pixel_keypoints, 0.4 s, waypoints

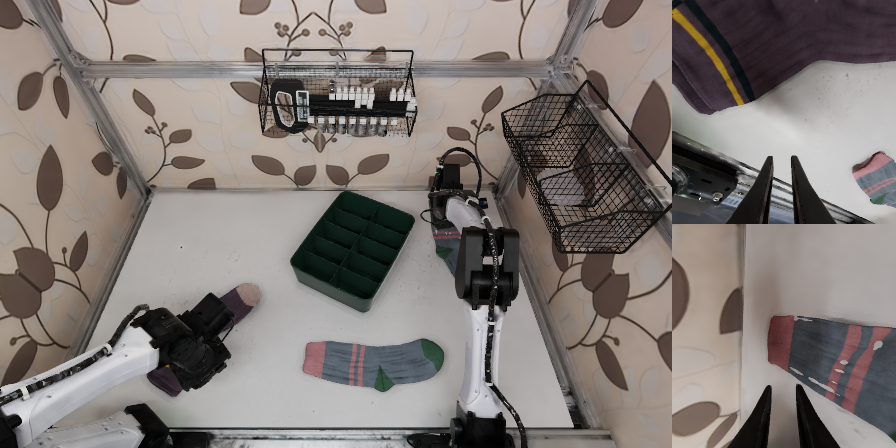R 304 -32 1117, 16 8 98, 14 99 -10, 24. L -262 311 814, 2 55 83, 75 -56 35, 19. Camera 892, -1 -64 -77

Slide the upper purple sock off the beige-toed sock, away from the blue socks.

R614494432604487440611514438 L337702485359710493342736481
